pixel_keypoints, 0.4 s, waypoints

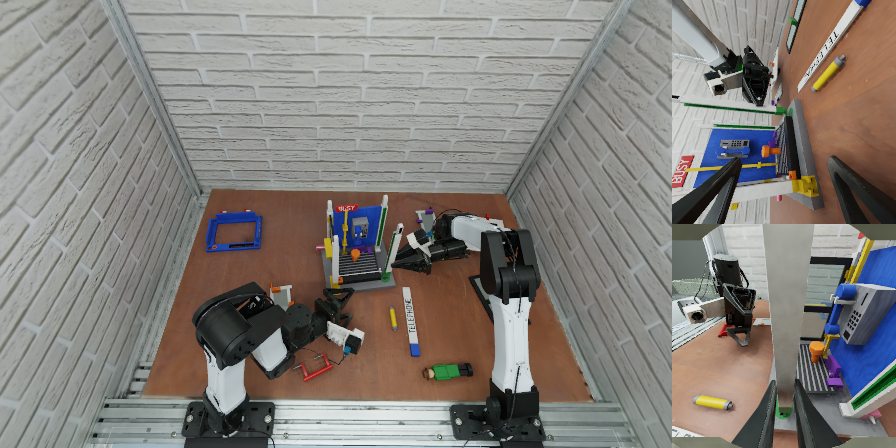R 165 105 931, -97 25 3, -18 -79 59, 16. L 33 213 874, 76 -33 56, -4 83 55, 88. Camera 897, 1 -62 -78

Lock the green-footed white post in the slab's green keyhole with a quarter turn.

R598542506559563510556554501 L476654501511639498514600502
